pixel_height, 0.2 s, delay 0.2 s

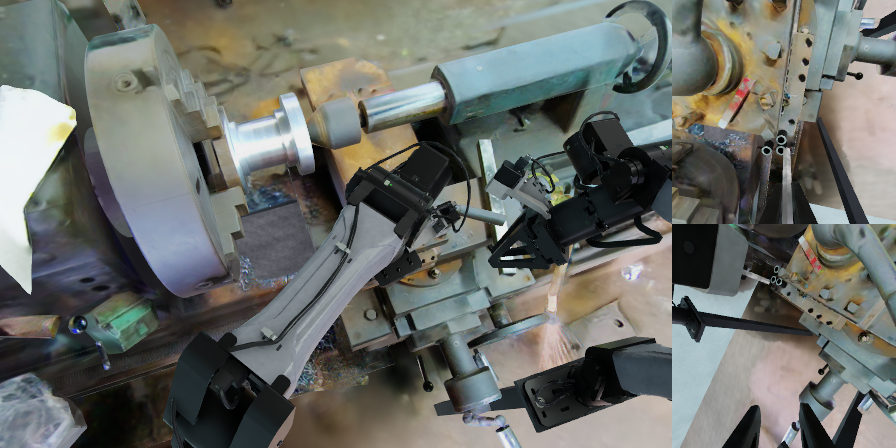R 241 615 230, -68 71 -17, 45 59 67, 29. L 70 647 234, 6 99 12, 45 8 -89, 7. Camera 893, 0 91 41, 100 0 0

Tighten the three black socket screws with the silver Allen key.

R499254277500500500501 L379256247504395491493
